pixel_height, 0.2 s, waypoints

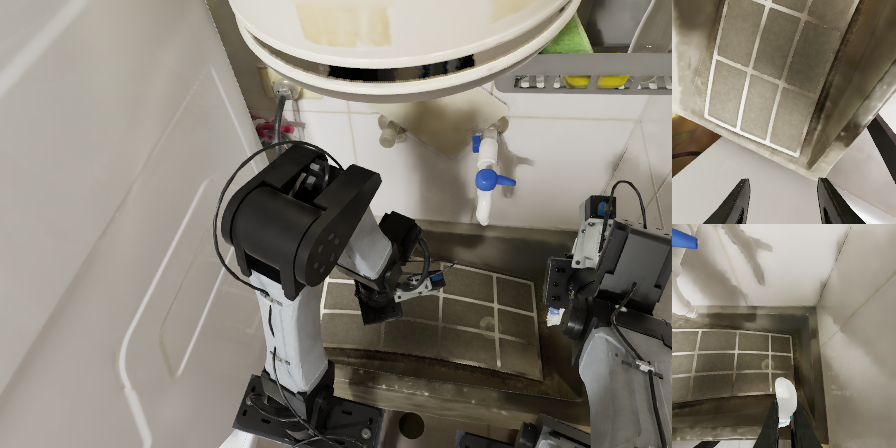R 252 633 332, 15 69 71, 98 0 -20, 10. L -39 799 378, -6 97 25, 17 26 -95, 50. Camera 969, -12 82 57, 99 14 0

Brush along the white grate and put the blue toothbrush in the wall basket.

R586245382512500499490 L377305155499508508502
